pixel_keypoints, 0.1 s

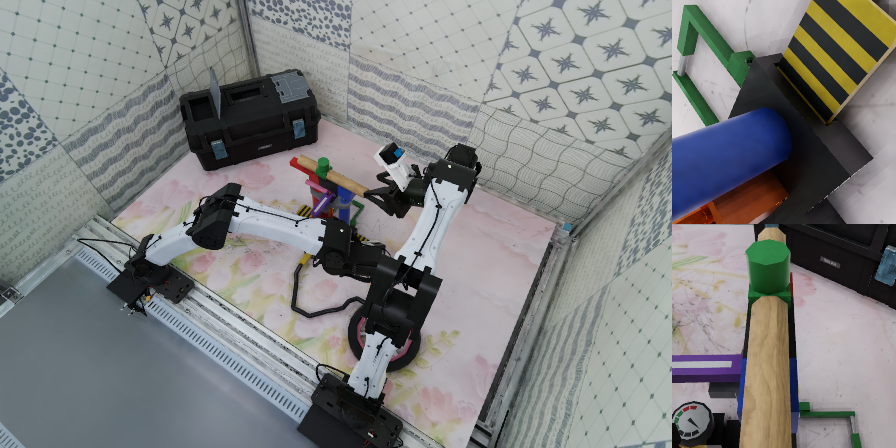R 88 -82 872, -74 -18 65, 56 -70 44, 49. L 7 46 1038, 5 -20 98, 0 98 20, 0. Camera 964, 0 -55 -84

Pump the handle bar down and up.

R587454498529459492547425497 L500545502501530502501519501
